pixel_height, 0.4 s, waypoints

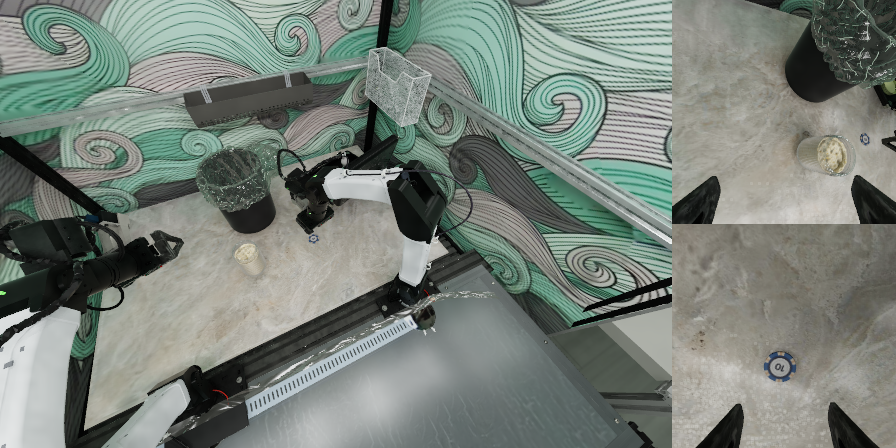R -77 636 454, -17 97 17, 71 0 70, 62. L -408 471 260, 1 72 70, 87 -36 35, 94. Camera 720, 0 81 59, 100 0 0

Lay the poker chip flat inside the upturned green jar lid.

R315231063503501502499 L162252248500500500501
